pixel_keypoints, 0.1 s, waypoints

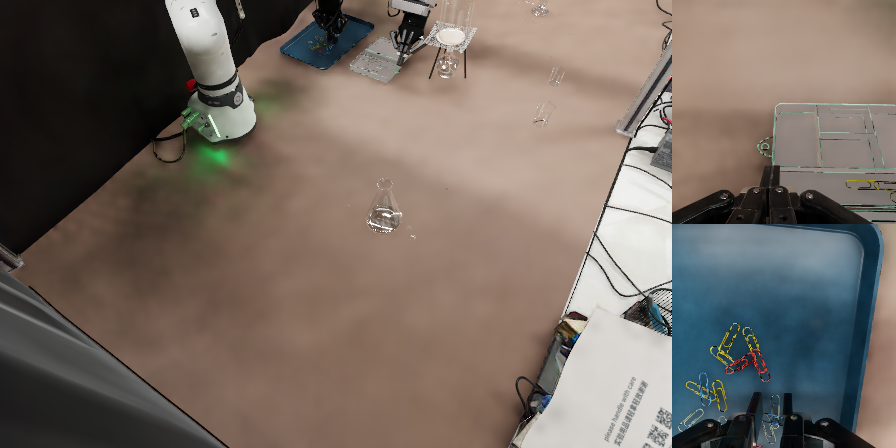R -13 -645 1496, 7 57 82, 85 40 -34, 21. L 209 -526 1398, -30 89 35, -83 -42 36, 2. Camera 900, -7 -56 -82

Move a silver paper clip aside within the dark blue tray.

R495172499493220498500224500 L577201500562258499566259501
